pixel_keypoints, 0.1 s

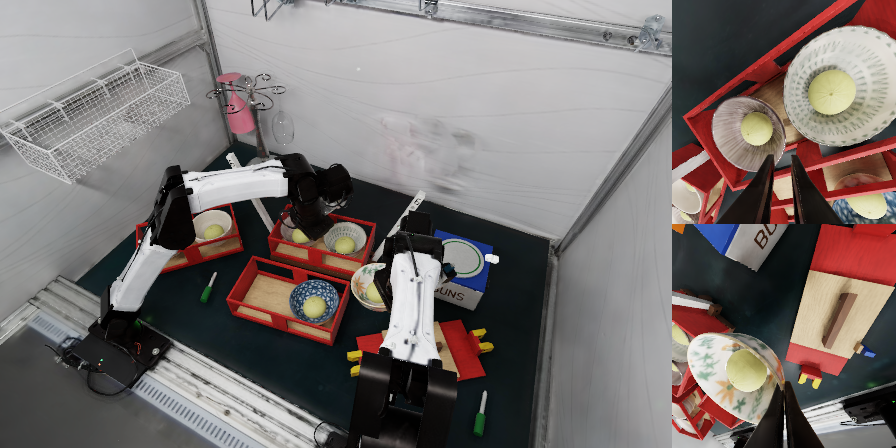R 119 165 754, -2 51 86, 40 80 -46, 4. L -58 22 939, 3 45 89, 68 65 -34, 19. Camera 817, 0 -68 -73

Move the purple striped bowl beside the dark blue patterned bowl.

R568587499556612498560623502 L473479500482519501474506499
